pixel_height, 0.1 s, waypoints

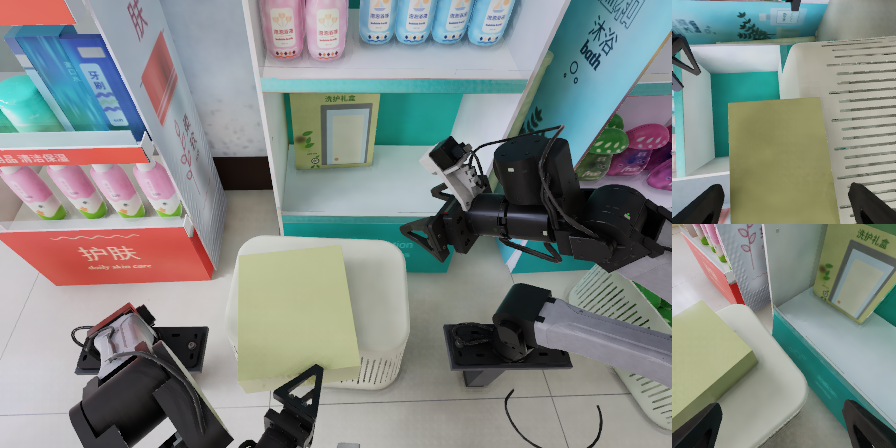R 142 487 383, -65 57 51, 62 1 79, 91. L -23 659 166, 49 15 86, -9 99 -12, 91. Camera 724, 1 81 59, 100 -2 0

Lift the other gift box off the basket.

R424210237500501499501 L314367066499502498501
